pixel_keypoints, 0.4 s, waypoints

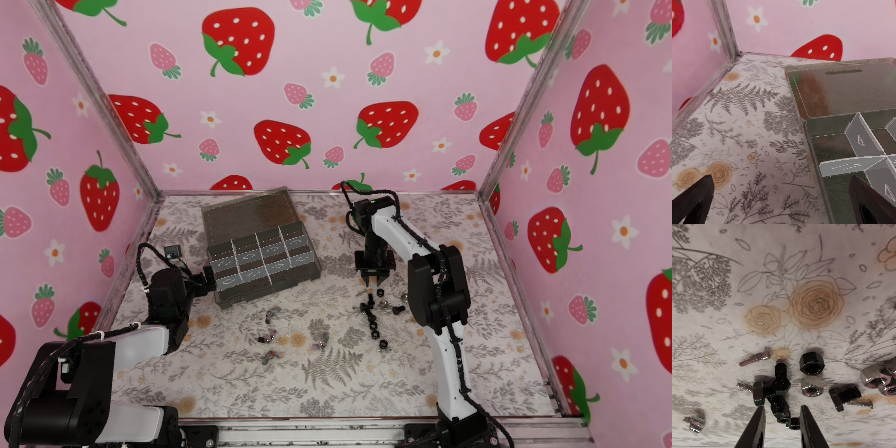R 99 157 940, 0 78 63, 100 -2 2, 26. L -389 118 917, -21 -45 87, 98 -15 15, 95. Camera 892, 0 -63 -78

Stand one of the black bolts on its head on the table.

R538544510529594503543594503
